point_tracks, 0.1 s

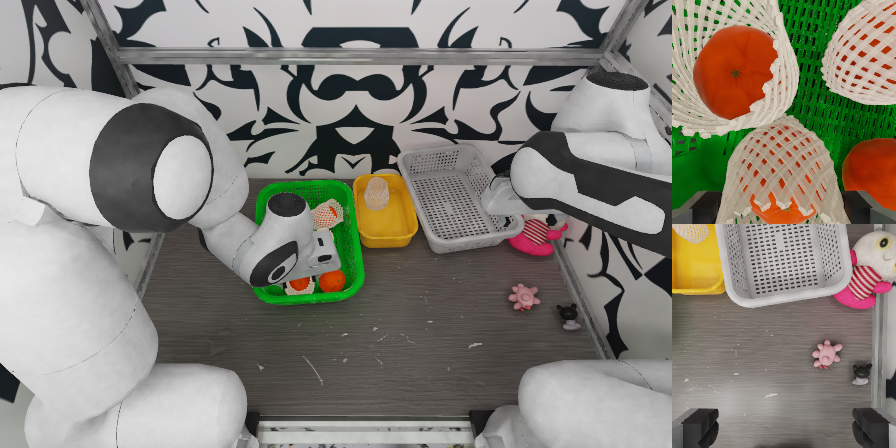R 363 -7 689, 1 63 78, 100 -2 1, 78. L -90 138 888, 0 62 79, 97 -20 16, 63. Camera 858, 1 -62 -79
0: (558.1, 173.4, 0.596)
1: (502.7, 220.9, 0.689)
2: (554.5, 219.9, 0.690)
10: (294.8, 253.3, 0.794)
11: (315.8, 276.8, 0.895)
12: (282.2, 284.6, 0.881)

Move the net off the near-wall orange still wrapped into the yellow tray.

10: (293.1, 252.1, 0.782)
11: (310.9, 276.9, 0.882)
12: (284.0, 283.1, 0.872)
